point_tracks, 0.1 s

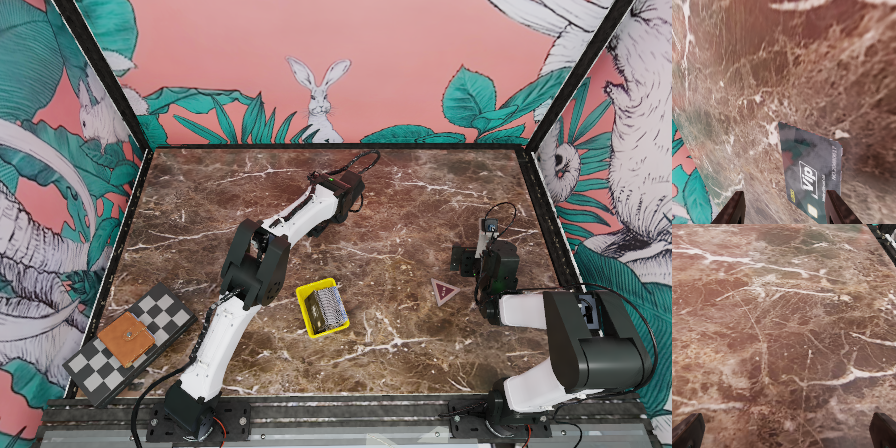R 350 56 971, 12 -45 88, 99 2 -13, 95. L -108 -19 1020, -59 5 80, 56 74 37, 47. Camera 893, 1 -54 -84
0: (487.9, 273.8, 0.865)
1: (453.3, 245.9, 0.979)
2: (501.4, 247.0, 0.964)
10: (320.2, 213.2, 0.924)
11: (301.9, 226.0, 1.032)
12: (286.6, 206.8, 1.008)

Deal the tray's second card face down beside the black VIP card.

0: (487.9, 273.8, 0.865)
1: (453.4, 245.9, 0.978)
2: (501.5, 246.9, 0.964)
10: (326.8, 212.8, 0.899)
11: (308.5, 226.6, 1.009)
12: (291.6, 205.8, 0.983)
